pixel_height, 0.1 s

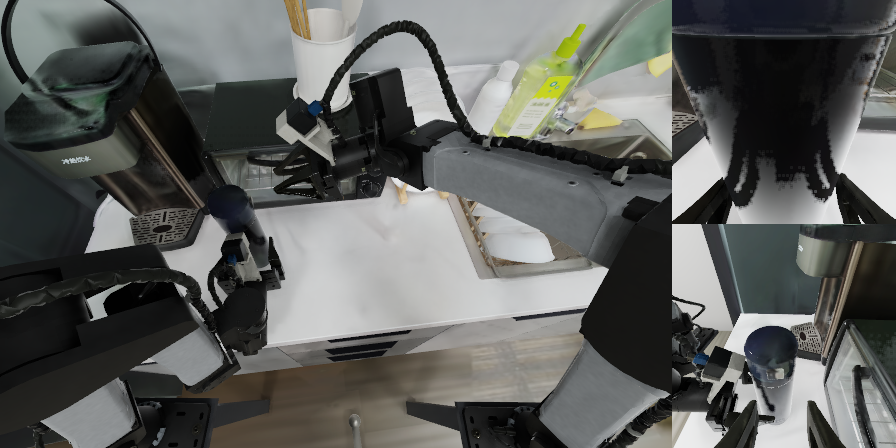R -89 335 289, -95 27 -13, -13 -1 99, 36. L -174 492 250, -16 11 98, 99 -1 16, 74. Camera 563, -1 85 52, 100 1 0

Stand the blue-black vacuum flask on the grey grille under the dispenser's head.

R282180228500500500499 L253246069500502499476
